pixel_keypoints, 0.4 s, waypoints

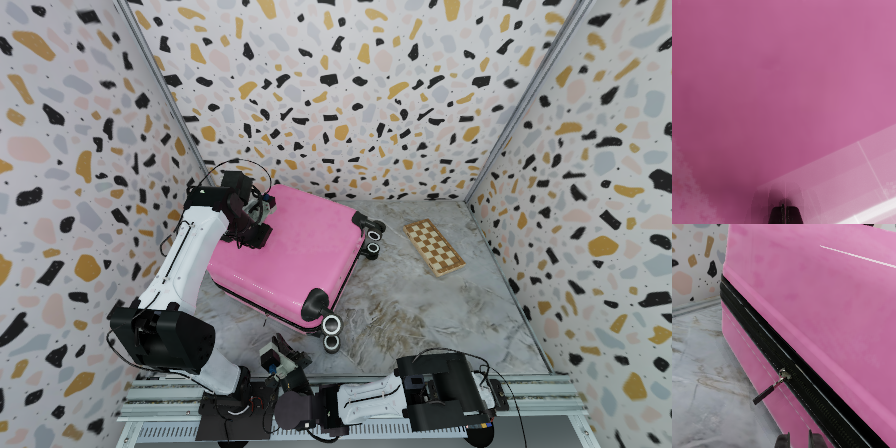R -151 301 619, -51 -59 62, 82 -54 16, 10. L -214 52 690, 13 40 91, 92 30 -26, 0. Camera 802, 1 -64 -77

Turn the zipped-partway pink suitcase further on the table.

R465745456443676472454667476 L378497469410519477405514479
